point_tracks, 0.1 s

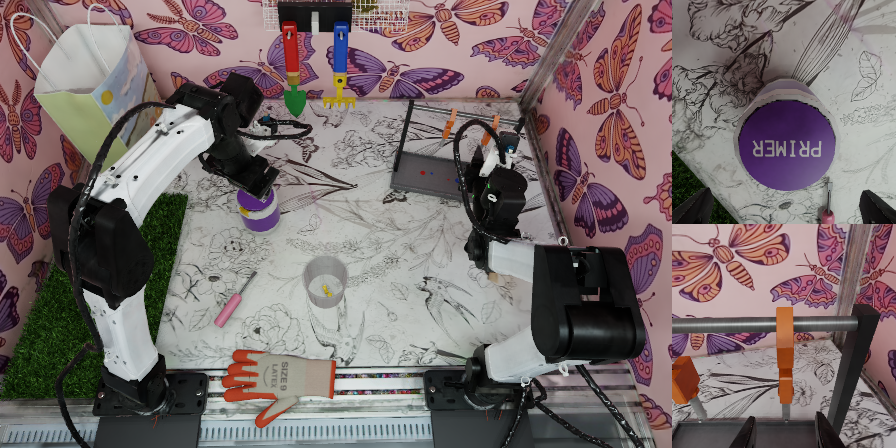R 309 -146 844, 19 -79 58, 98 19 -7, 34. L -176 -80 827, 6 37 93, 85 46 -24, 87. Camera 849, 2 -48 -88
0: (488.5, 197.1, 0.774)
1: (473.9, 150.4, 0.846)
2: (500.7, 155.0, 0.842)
10: (230.5, 152.2, 0.715)
11: (269.9, 195.9, 0.814)
12: (226.8, 172.4, 0.839)

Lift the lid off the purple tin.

0: (488.5, 196.9, 0.774)
1: (473.9, 150.2, 0.845)
2: (501.0, 154.9, 0.841)
10: (232.2, 153.0, 0.720)
11: (271.5, 195.7, 0.819)
12: (228.4, 172.0, 0.844)
